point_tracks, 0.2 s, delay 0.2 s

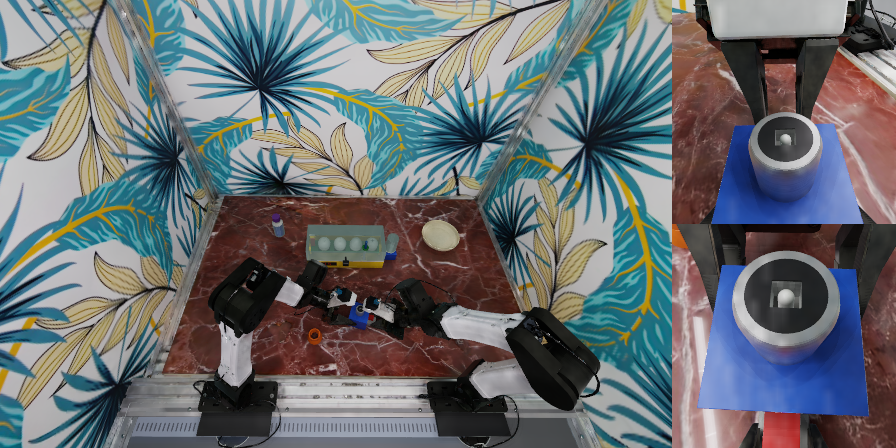R 121 300 865, -65 33 69, 26 -75 61, 25. L 59 278 866, 90 43 11, -29 75 -59, 56. Camera 889, 1 -62 -78
0: (407.1, 317.1, 0.782)
1: (373.9, 328.1, 0.852)
2: (376.6, 314.1, 0.879)
10: (320.0, 298.3, 0.854)
11: (351.7, 325.9, 0.844)
12: (358.0, 302.6, 0.889)

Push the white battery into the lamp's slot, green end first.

0: (403.7, 315.8, 0.785)
1: (371.0, 324.8, 0.858)
2: (373.2, 314.1, 0.879)
10: (320.0, 298.3, 0.854)
11: (352.1, 324.3, 0.847)
12: (357.6, 304.0, 0.886)
